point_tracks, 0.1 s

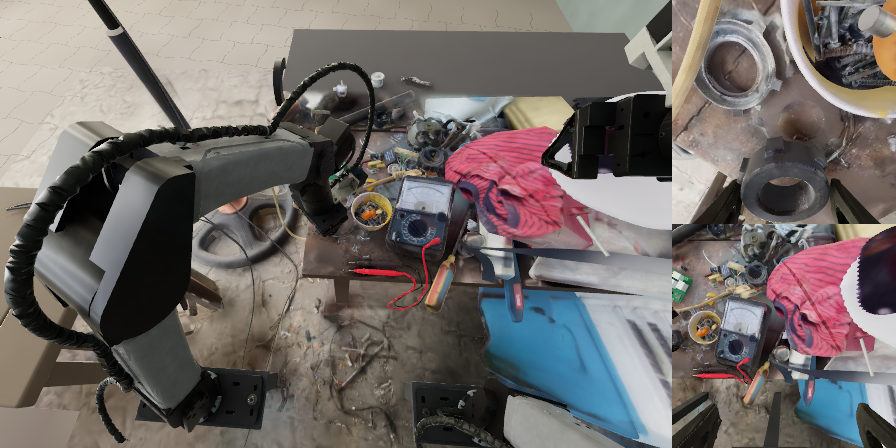R 287 -72 302, 5 -4 100, 100 3 -5, 93. L -26 -6 601, 9 39 91, 63 69 -36, 60. Camera 564, -2 -46 -89
0: (758.7, 121.8, 0.182)
1: (543.2, 157.5, 0.304)
2: (650.4, 159.1, 0.299)
10: (315.7, 194.2, 0.491)
11: (335.8, 234.1, 0.586)
12: (313.3, 208.9, 0.615)

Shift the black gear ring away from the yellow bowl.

0: (758.7, 121.9, 0.182)
1: (543.1, 157.5, 0.304)
2: (650.4, 159.2, 0.299)
10: (315.7, 195.9, 0.496)
11: (335.3, 235.2, 0.591)
12: (313.7, 211.2, 0.620)
